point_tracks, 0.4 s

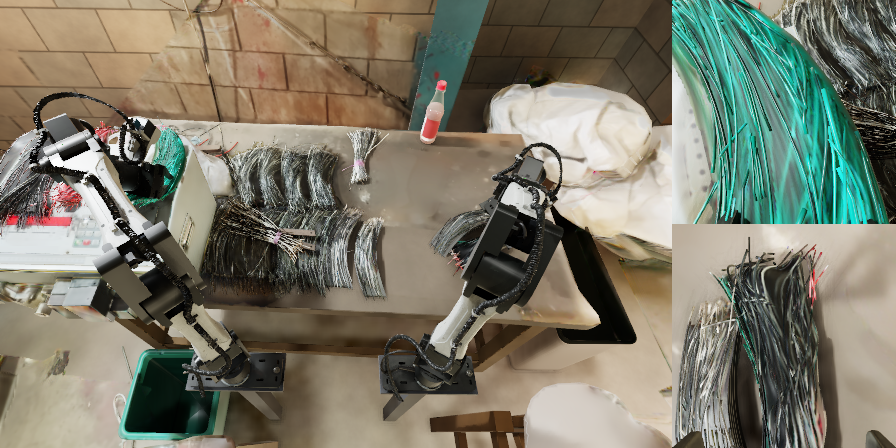R 429 8 943, 32 30 90, 37 84 -41, 84. L -382 -99 803, 20 -8 98, 95 24 -18, 54. Camera 877, 1 -56 -83
0: (509.3, 211.7, 0.835)
1: (493.5, 210.2, 0.964)
2: (516.2, 244.6, 0.922)
10: (116.5, 175.5, 0.685)
11: (174.6, 182.1, 0.796)
12: (144.9, 174.6, 0.809)

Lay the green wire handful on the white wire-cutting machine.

0: (528.9, 203.2, 0.871)
1: (496.5, 215.2, 0.995)
2: (521.1, 241.8, 0.954)
10: (115.3, 175.3, 0.689)
11: (176.4, 182.3, 0.799)
12: (139.3, 172.8, 0.813)
